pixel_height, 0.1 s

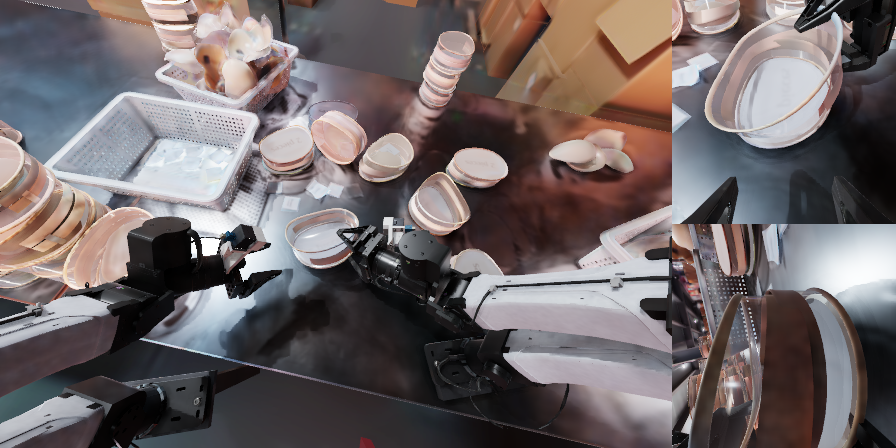R 57 457 203, -71 42 56, 32 91 -28, 76. L -107 454 161, 78 48 39, 45 -1 -89, 66. Camera 530, 6 87 49, 100 -7 0

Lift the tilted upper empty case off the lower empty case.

R343245073505495508496 L270259077500500500499
